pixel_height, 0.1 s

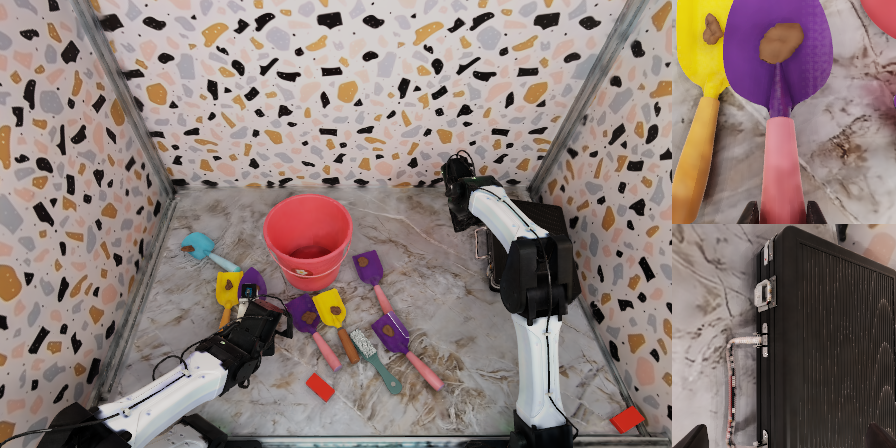R 391 756 663, 59 73 35, 80 -57 -17, 83. L -190 811 379, -15 75 64, 99 11 11, 21. Camera 876, 0 76 65, 100 0 0

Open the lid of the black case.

R491222110495503492501 L252330065500500500479
